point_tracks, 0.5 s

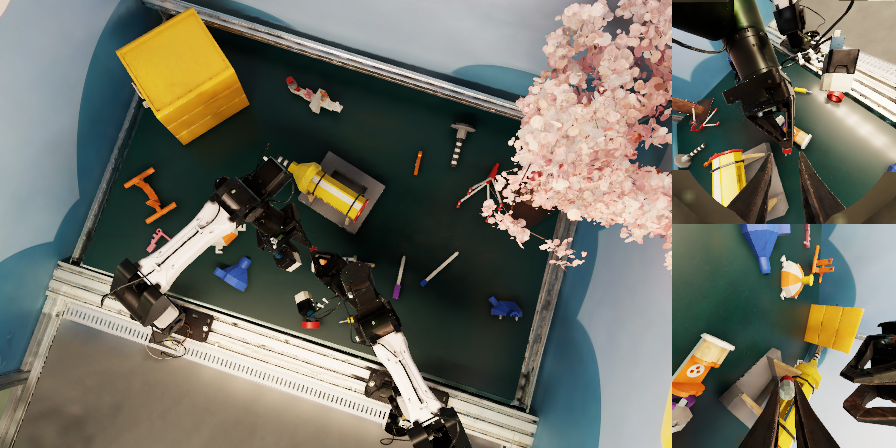R -43 75 1258, -61 -49 62, -41 -48 -78, 14. L -75 50 1208, 60 55 58, -78 57 27, 29. Camera 1404, 0 -13 -99
0: (350.2, 286.7, 1.184)
1: (320.5, 260.1, 1.271)
2: (314.0, 253.7, 1.245)
10: (264.7, 216.2, 1.139)
11: (293.4, 253.0, 1.215)
12: (310.5, 240.4, 1.202)

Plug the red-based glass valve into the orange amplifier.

0: (348.7, 277.1, 1.190)
1: (322.3, 258.4, 1.289)
2: (319.3, 252.1, 1.278)
10: (241.5, 212.9, 1.065)
11: (276.8, 247.4, 1.147)
12: (295.6, 232.5, 1.126)
